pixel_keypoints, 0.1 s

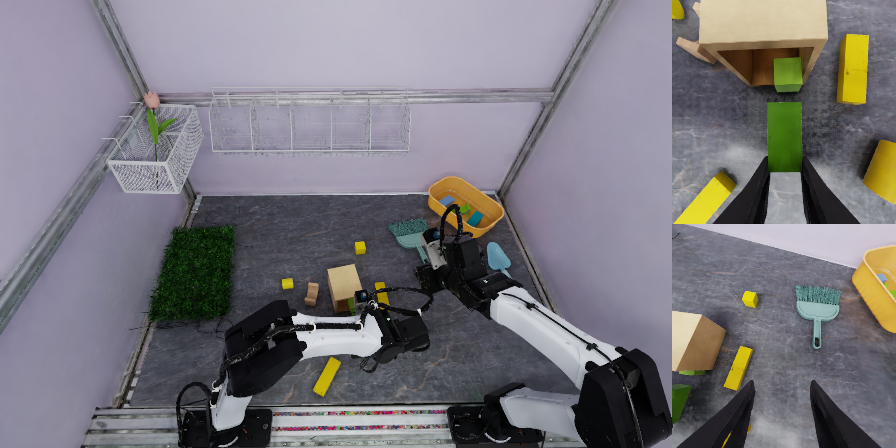R 235 119 865, -24 -4 97, 94 -27 22, 55. L 69 285 845, -13 19 97, 98 -14 15, 29. Camera 878, 0 -64 -77

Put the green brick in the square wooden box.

R615581500575575499602560501 L537670516534657513520661515
